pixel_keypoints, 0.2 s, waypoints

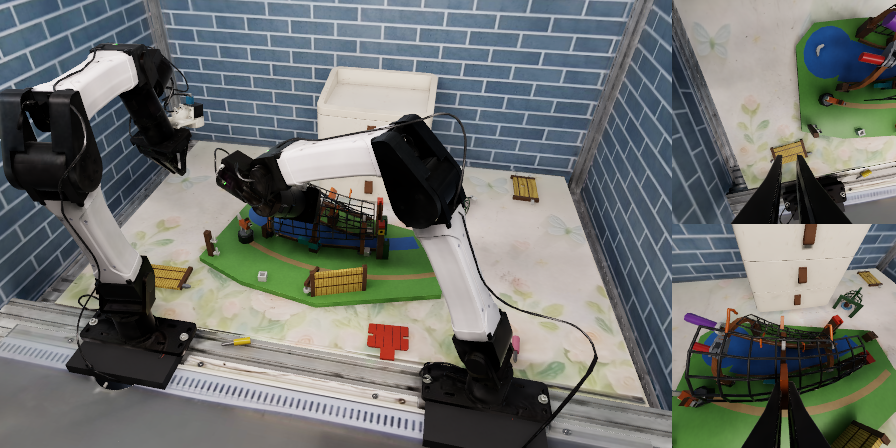R -56 -41 944, 31 -1 95, 93 19 -30, 7. L -324 -114 950, 12 62 77, 89 27 -36, 16. Camera 704, 0 -79 -62

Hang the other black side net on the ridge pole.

R448473504468469502477473504 L318347500348419501337414499
